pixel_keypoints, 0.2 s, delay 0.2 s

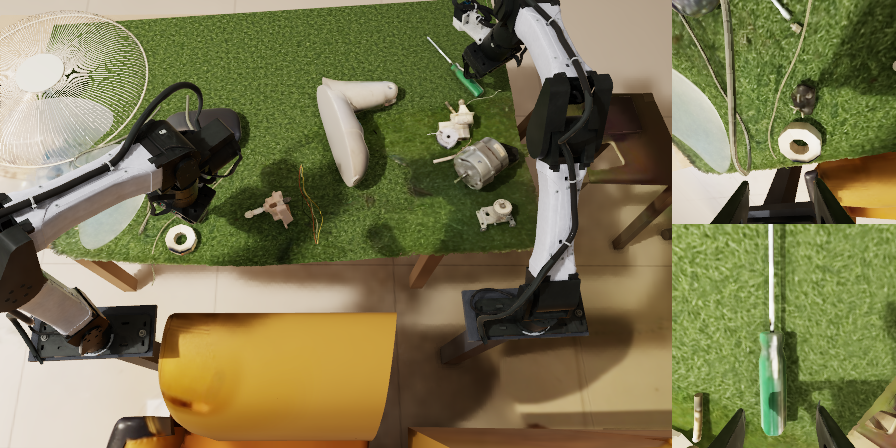R 297 -329 1165, -15 16 98, 82 -54 21, 45. L -279 -35 986, -25 21 95, 86 51 11, 41. Camera 1036, 1 -34 -94

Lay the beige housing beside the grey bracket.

R664228499627280499652257500 L344443500359483500332459500
